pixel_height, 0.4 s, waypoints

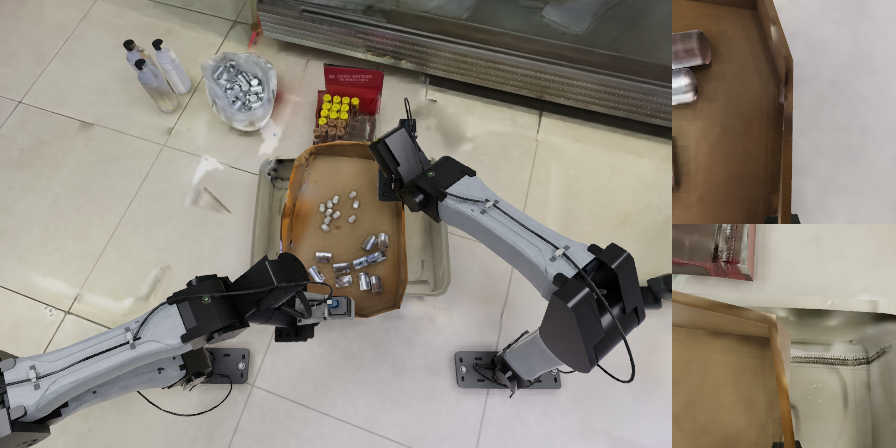R 106 713 364, -1 84 53, 100 1 0, 4. L -44 711 92, 62 78 0, -2 1 -100, 5. Camera 851, -3 94 35, 100 3 0

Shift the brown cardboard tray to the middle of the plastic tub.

R401176148502497498496 L326315142501500500495
